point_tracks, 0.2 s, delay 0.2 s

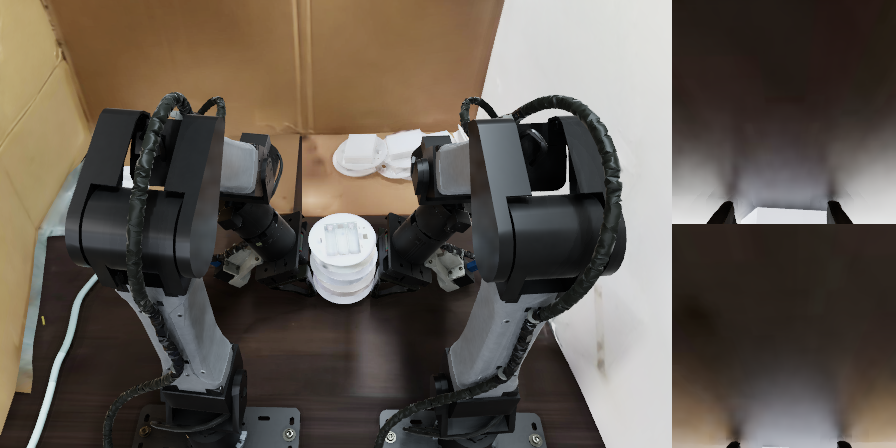R 61 81 840, -46 57 68, -3 75 -66, 46. L -38 79 842, 47 58 67, 3 -77 64, 46. Camera 709, 0 -64 -76
0: (423.3, 233.0, 0.759)
1: (377.0, 261.1, 0.862)
2: (377.7, 297.7, 0.819)
10: (265.1, 231.0, 0.761)
11: (311.2, 259.4, 0.863)
12: (308.7, 296.5, 0.821)

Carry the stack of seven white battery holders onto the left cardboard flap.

0: (417.5, 225.1, 0.744)
1: (363.1, 252.8, 0.840)
2: (364.9, 287.9, 0.801)
10: (269.0, 221.8, 0.747)
11: (322.0, 250.6, 0.842)
12: (319.3, 285.6, 0.804)
